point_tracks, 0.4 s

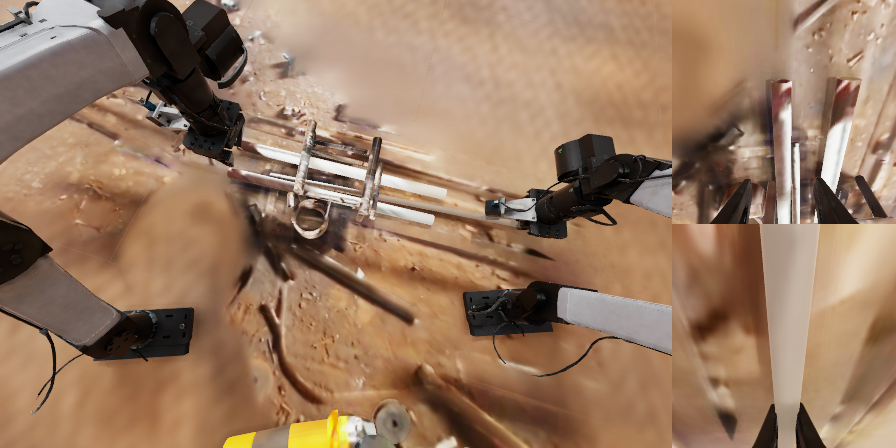R 453 0 561, 15 28 95, 20 -95 25, 14. L -214 -147 472, -5 25 97, 24 -94 26, 46. Camera 554, 3 -24 -97
0: (559.6, 206.6, 0.447)
1: (521.5, 230.7, 0.557)
2: (521.5, 217.5, 0.565)
10: (202.0, 109.4, 0.356)
11: (237.8, 139.0, 0.481)
12: (226.3, 166.3, 0.464)

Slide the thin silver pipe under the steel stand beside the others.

0: (529.8, 197.0, 0.444)
1: (497.9, 220.7, 0.555)
2: (498.5, 213.1, 0.560)
